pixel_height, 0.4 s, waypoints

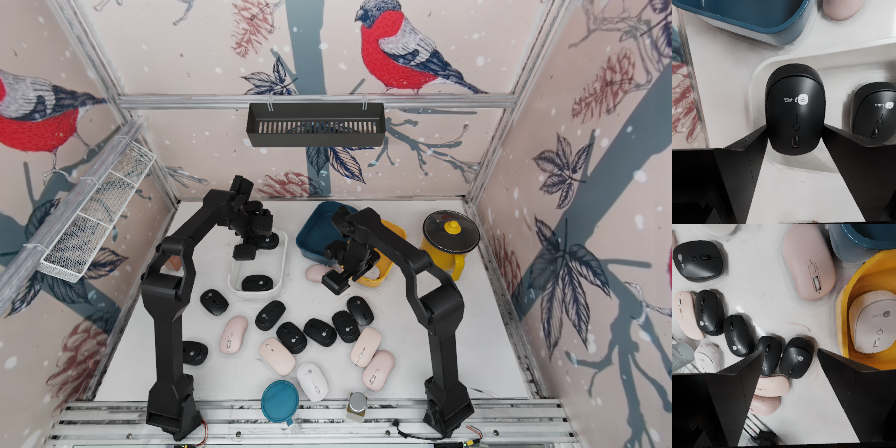R 31 779 446, -17 98 -13, 65 22 72, 62. L -252 778 610, 16 95 25, -3 26 -96, 54. Camera 878, 0 76 65, 100 0 0

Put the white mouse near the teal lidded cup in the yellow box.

R325323084478511481501 L254236098503496500492
